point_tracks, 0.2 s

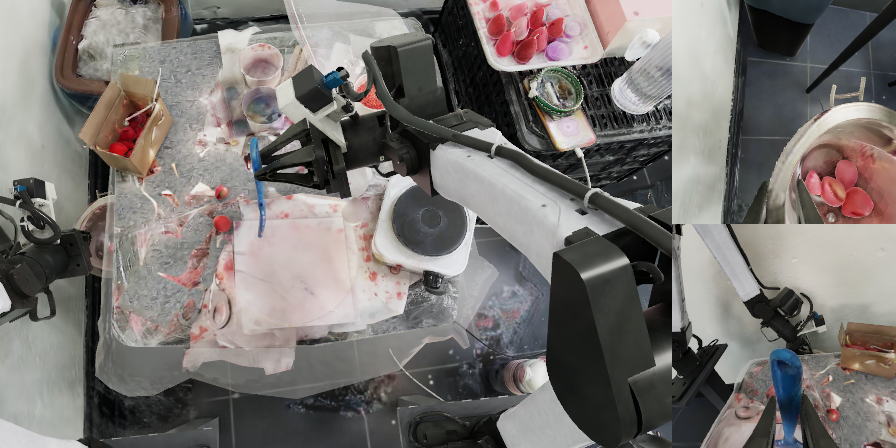R -81 -66 536, -97 23 4, -18 -86 47, 16. L -407 24 747, -2 -30 95, 99 -16 -3, 18. Camera 682, 5 -29 -96
0: (368.0, 141.4, 0.532)
1: (266.5, 179.1, 0.528)
2: (262.9, 153.7, 0.544)
10: (34.1, 269.0, 0.632)
11: (90.2, 237.2, 0.746)
12: (67.0, 241.0, 0.747)

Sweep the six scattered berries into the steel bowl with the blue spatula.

0: (363.3, 137.0, 0.540)
1: (262.4, 168.3, 0.538)
2: (260.3, 154.2, 0.547)
10: (28.2, 278.3, 0.621)
11: (79.1, 243.9, 0.734)
12: (66.2, 246.2, 0.735)
